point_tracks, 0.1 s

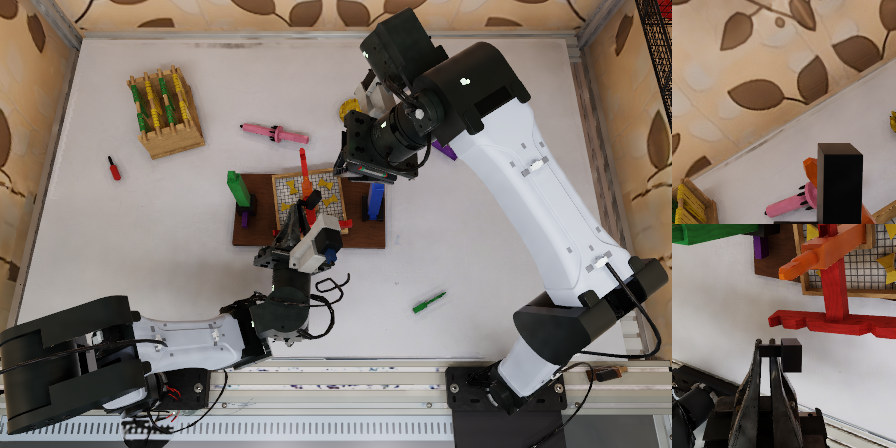R 14 -72 627, -51 28 81, 86 18 48, 21. L -63 -18 718, 3 -94 35, 83 22 51, 7. Camera 856, 0 -33 -94
0: (401.8, 132.4, 0.530)
1: (333.6, 167.4, 0.617)
2: (358.8, 174.5, 0.637)
10: (291.2, 288.2, 0.676)
11: (303.4, 214.5, 0.725)
12: (288.2, 210.5, 0.711)

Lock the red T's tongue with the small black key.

0: (401.9, 132.4, 0.530)
1: (333.5, 167.3, 0.617)
2: (358.9, 174.5, 0.637)
10: (294.1, 286.9, 0.668)
11: (303.7, 211.1, 0.712)
12: (292.1, 208.5, 0.703)
